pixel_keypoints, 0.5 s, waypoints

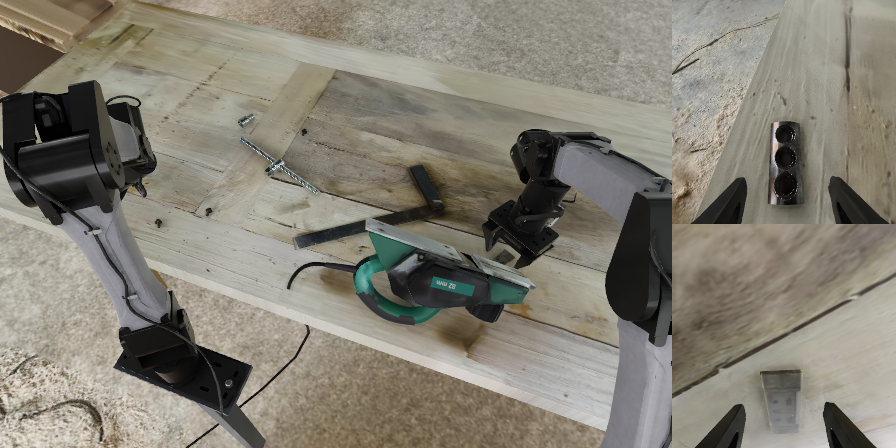R 312 59 797, -8 66 75, 61 63 -49, 57. L -487 -60 859, -77 28 57, 13 -81 58, 62. Camera 705, 0 -58 -81

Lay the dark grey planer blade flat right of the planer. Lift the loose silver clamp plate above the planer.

R694486508651530507681568513 L286435521269442523249492521
